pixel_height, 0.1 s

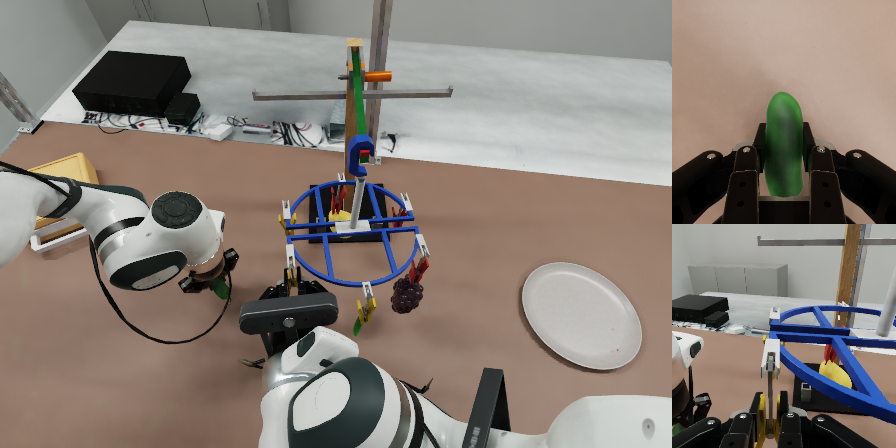R -76 562 281, -12 35 93, 99 -1 13, 18. L -288 787 380, -12 98 13, 76 1 65, 32. Camera 839, 0 82 57, 100 0 0

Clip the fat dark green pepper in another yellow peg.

R293276277500500500482 L216277118489493487469
